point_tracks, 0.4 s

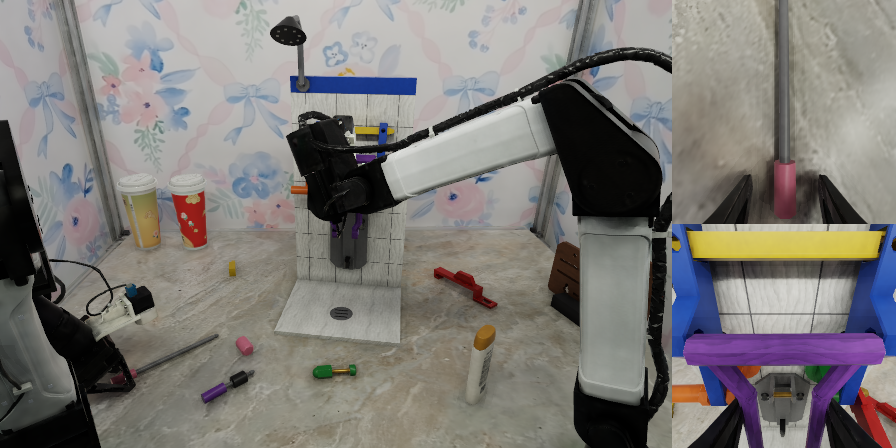R 18 -66 739, 15 -18 97, 99 6 -14, 58. L -329 229 638, 35 67 65, 68 29 -67, 47. Camera 484, 1 -92 -40
0: (336.6, 194.1, 0.623)
1: (324.6, 185.4, 0.745)
2: (368.7, 187.3, 0.734)
10: (58.2, 335.5, 0.560)
11: (127.8, 386.8, 0.616)
12: (113.0, 363.2, 0.661)

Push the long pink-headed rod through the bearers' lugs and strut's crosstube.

0: (336.4, 193.8, 0.623)
1: (327.3, 185.1, 0.744)
2: (365.1, 186.9, 0.735)
10: (58.2, 335.3, 0.560)
11: (127.3, 385.9, 0.617)
12: (113.3, 363.6, 0.660)
